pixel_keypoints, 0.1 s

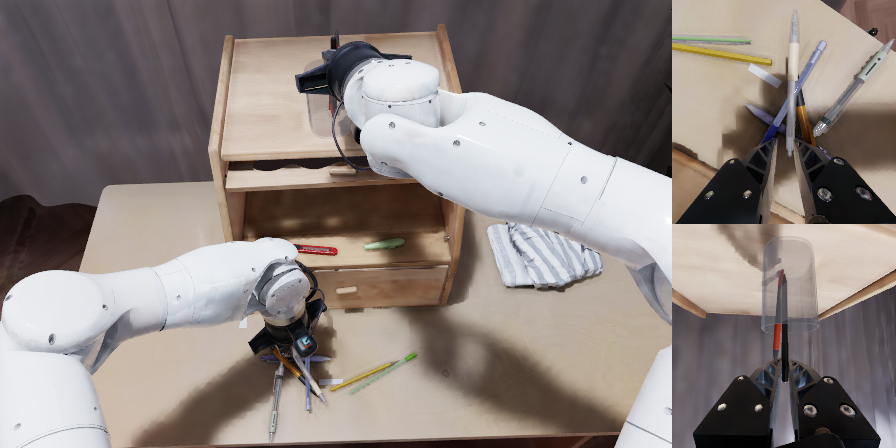R -1 -238 746, -24 -52 82, -97 21 -15, 7. L -79 231 1016, 7 63 78, -83 47 -30, 16. Camera 983, -3 -58 -81

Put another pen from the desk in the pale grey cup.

R527278516511244517497247518 L449639502453690504462682500
